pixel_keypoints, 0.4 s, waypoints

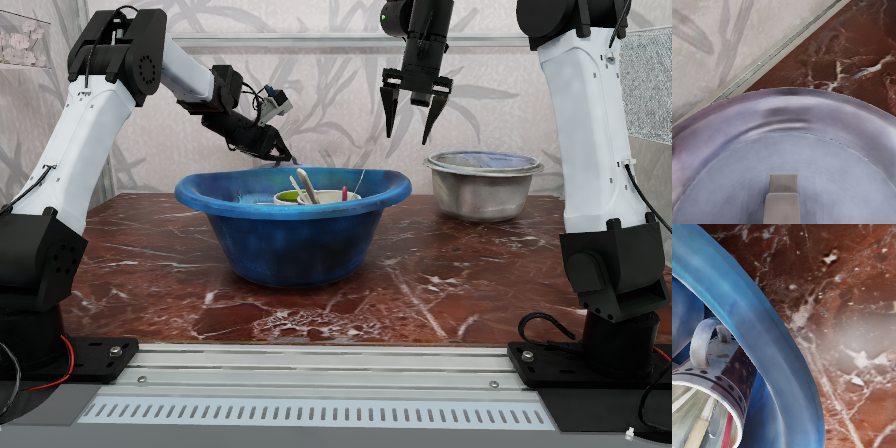R 111 -142 743, -16 94 30, 95 22 -20, 52. L -112 -149 1043, 68 34 65, 61 23 -75, 15. Camera 303, 0 -95 -31

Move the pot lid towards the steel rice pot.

R592266558567382547613378575 L429355510481391482480388475
